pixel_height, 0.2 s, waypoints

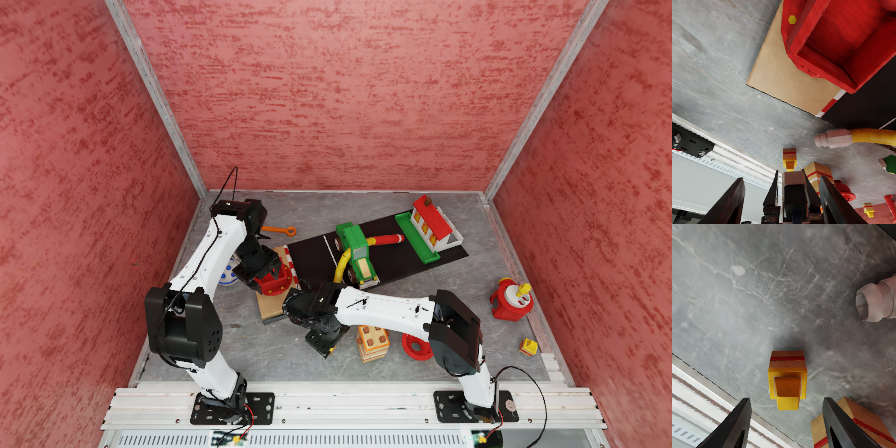R -13 826 263, -2 100 -1, 63 2 78, 51. L -175 723 380, 19 97 -16, 63 0 77, 53. Camera 886, 1 78 63, 100 -1 0

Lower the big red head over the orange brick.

R329335118498512509533 L271287157499500497499
